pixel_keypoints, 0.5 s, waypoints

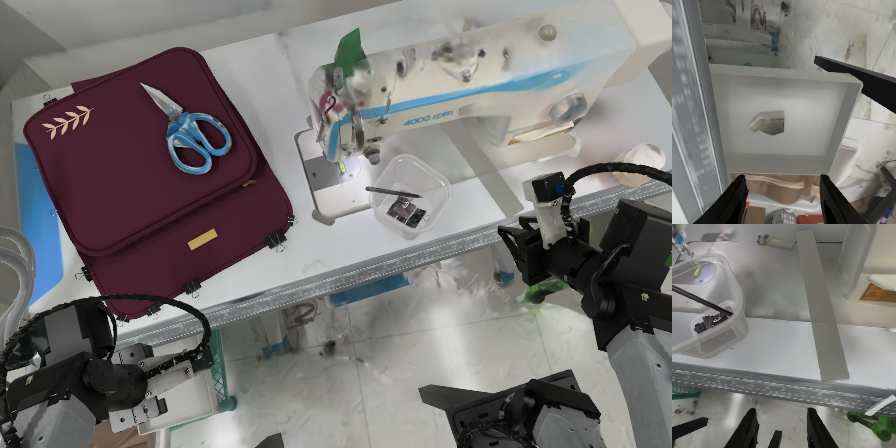R 268 6 678, -34 -39 86, 91 -37 19, 35. L -278 245 688, 1 31 95, 36 88 -29, 54. Camera 751, -1 -31 -95

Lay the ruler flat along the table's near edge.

R754547562676500548708476545 L282743500325778499313703501
